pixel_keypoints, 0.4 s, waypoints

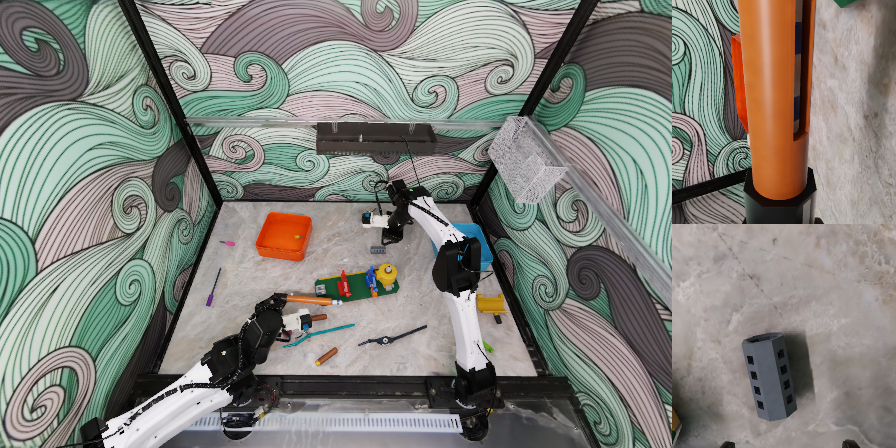R 178 49 1005, -25 54 80, 18 -79 58, 49. L -173 221 800, 7 -42 90, -4 90 43, 26. Camera 887, 1 -65 -76

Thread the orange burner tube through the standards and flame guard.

R562495511549538499547512508 L429660500442617493441609507
